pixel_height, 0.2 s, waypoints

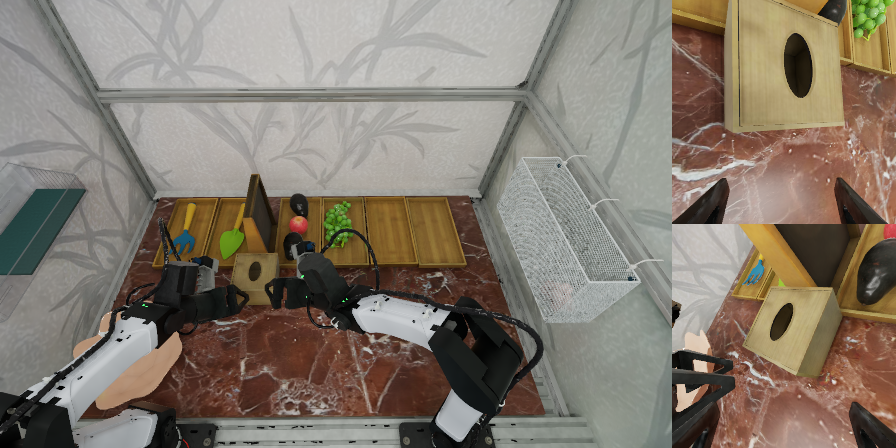R -124 743 427, -68 55 49, 74 53 42, 94. L -253 779 405, 41 75 52, 88 -48 -1, 74. Camera 886, 0 77 64, 100 0 0

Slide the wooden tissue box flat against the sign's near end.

R285286143500500500499 L225306120493501501499
